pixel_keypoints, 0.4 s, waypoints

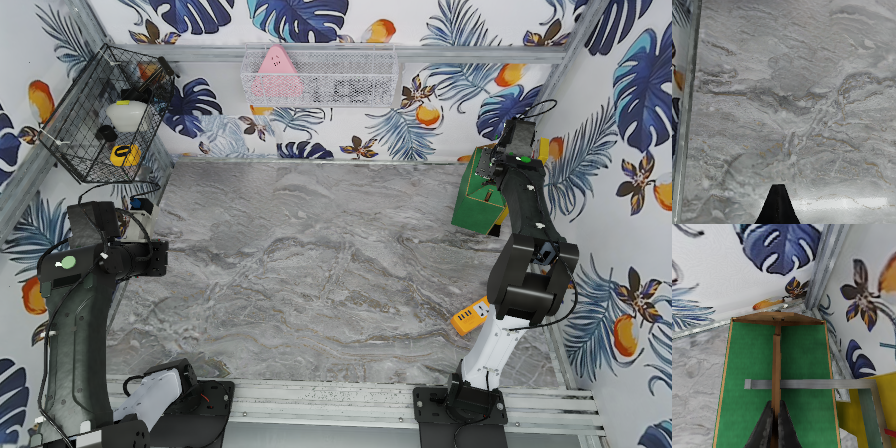R 416 -156 922, 27 -21 94, 94 28 -21, 5. L -369 65 746, 3 0 100, 100 2 -3, 0. Camera 903, -1 -56 -83

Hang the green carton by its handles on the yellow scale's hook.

R666418508654414507660417508 L291555500331546500322546500
